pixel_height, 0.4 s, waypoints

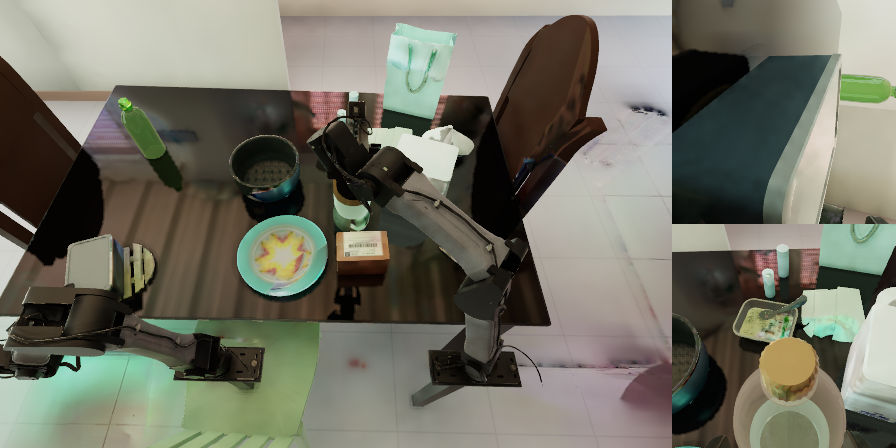R 33 569 532, 5 50 86, 100 0 -6, 54. L -649 838 305, -17 34 93, -5 -94 33, 72. Camera 923, -1 85 52, 100 1 0

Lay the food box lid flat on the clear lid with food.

R354151354500500500499 L080299076499500498501
